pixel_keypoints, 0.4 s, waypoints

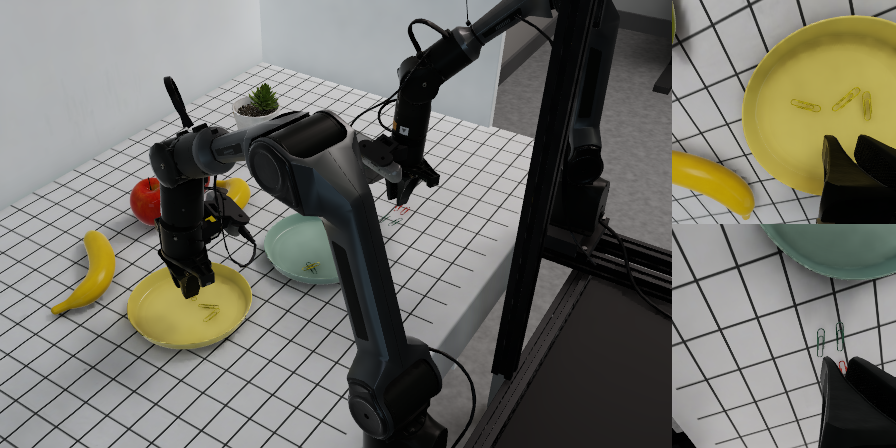R 108 -45 1286, -8 82 57, -62 -49 62, 15. L -218 90 1096, -6 77 64, 58 55 -60, 19. Camera 776, 1 -81 -59

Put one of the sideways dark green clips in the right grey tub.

R566404519564498520552487517 L347497500360604499346578501
